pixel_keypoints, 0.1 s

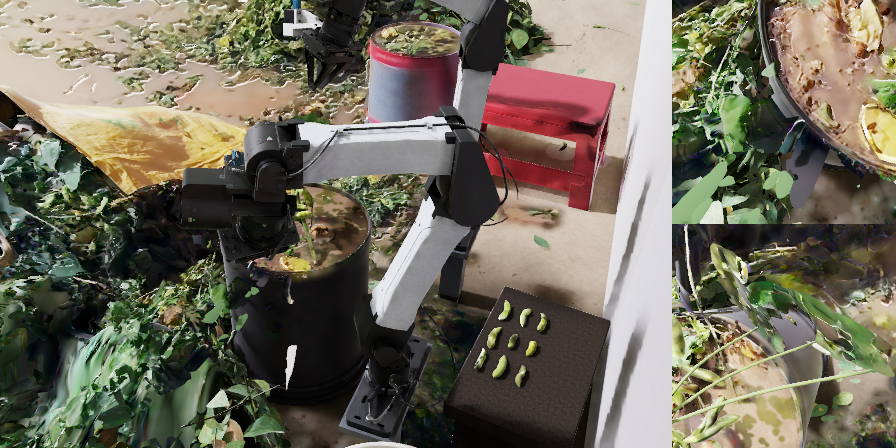R -34 -255 1243, -35 75 56, 65 -23 72, 19. L -122 34 1003, -20 32 92, 93 -23 28, 30. Camera 1048, 0 -80 -60

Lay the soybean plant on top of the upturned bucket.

R505199500473291498490288502 L426495498436525500400538500
